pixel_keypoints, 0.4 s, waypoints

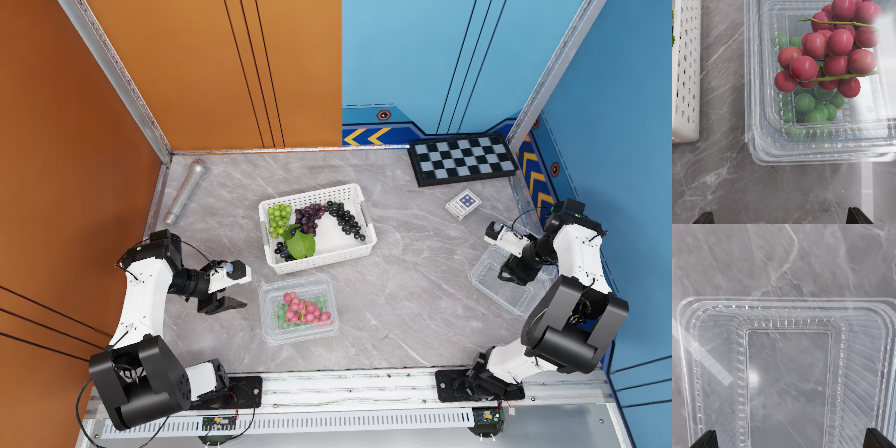R 434 107 941, -17 36 92, 65 -66 38, 69. L -219 157 866, 69 28 67, 14 85 -50, 61. Camera 976, -1 -50 -86

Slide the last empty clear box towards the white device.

R684553568649589562664556558 L357587500406624502406579498
